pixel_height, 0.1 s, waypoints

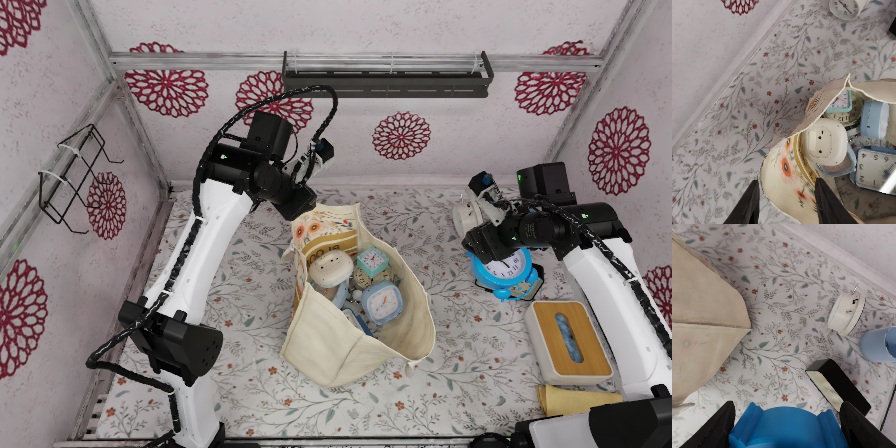R 289 605 475, -21 81 55, 86 -12 50, 75. L -62 570 538, 35 80 49, 64 18 -75, 41. Camera 891, 0 77 64, 100 0 0

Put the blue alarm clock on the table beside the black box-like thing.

R483263159485516509482 L303199321501500501501
